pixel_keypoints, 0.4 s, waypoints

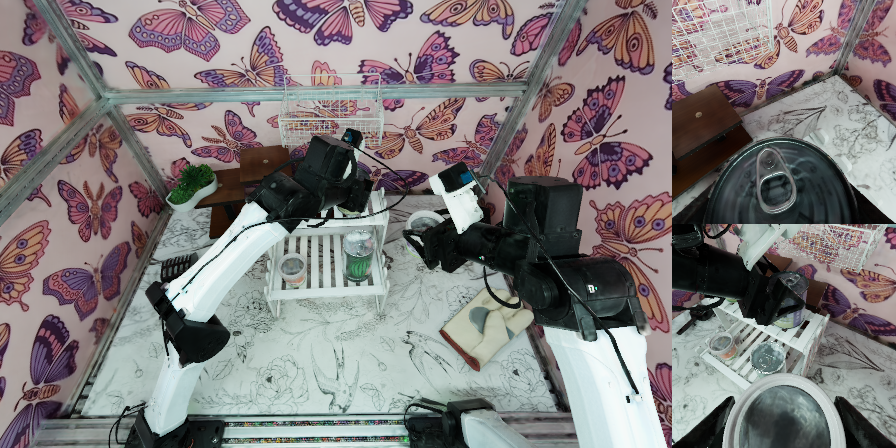R 152 4 511, -51 -23 83, 81 -46 37, 70. L 39 -90 665, 43 -24 87, 87 38 -32, 74. Camera 802, -1 -64 -77

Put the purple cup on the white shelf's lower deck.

R652534506570524507603490504 L492450486534447488499427485
